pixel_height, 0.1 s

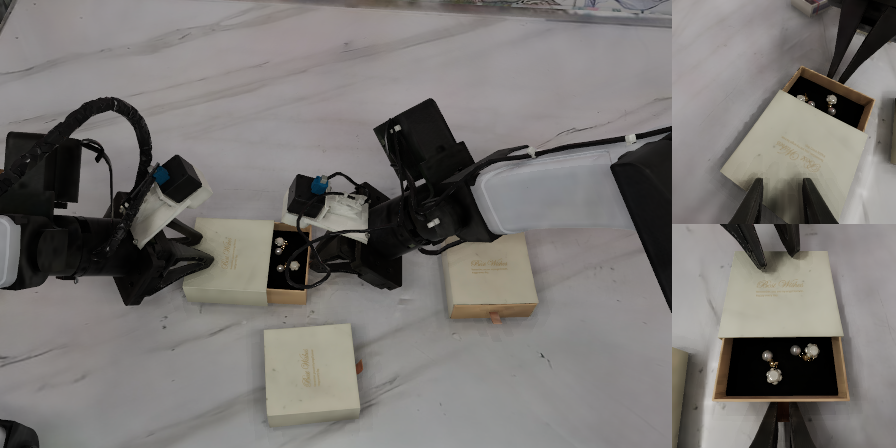R -11 679 401, -72 69 4, 5 0 100, 10. L -149 657 401, 69 63 36, 48 -2 -88, 31. Camera 707, 0 83 55, 100 -1 0

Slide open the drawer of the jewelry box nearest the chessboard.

R334266026498502496497 L195245055502500500499
